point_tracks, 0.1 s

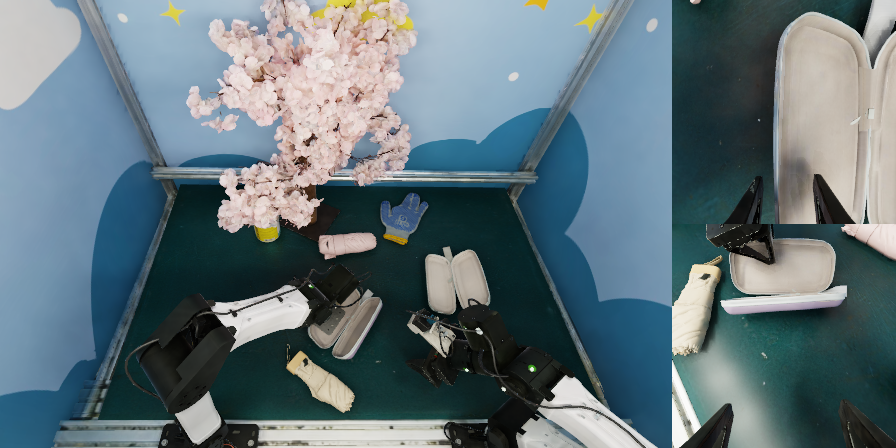R 180 269 784, -60 14 79, 55 -64 54, 78. L -35 217 902, 2 26 97, 81 56 -16, 35. Camera 891, 3 -63 -78
0: (469.0, 356.3, 0.689)
1: (409.6, 367.9, 0.757)
2: (429.0, 330.2, 0.810)
10: (318.8, 310.2, 0.786)
11: (330.9, 318.1, 0.898)
12: (313.0, 304.8, 0.907)

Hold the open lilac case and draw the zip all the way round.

0: (469.0, 356.3, 0.689)
1: (409.5, 368.1, 0.757)
2: (429.1, 330.0, 0.810)
10: (317.8, 310.0, 0.783)
11: (330.1, 317.5, 0.895)
12: (312.0, 304.0, 0.903)
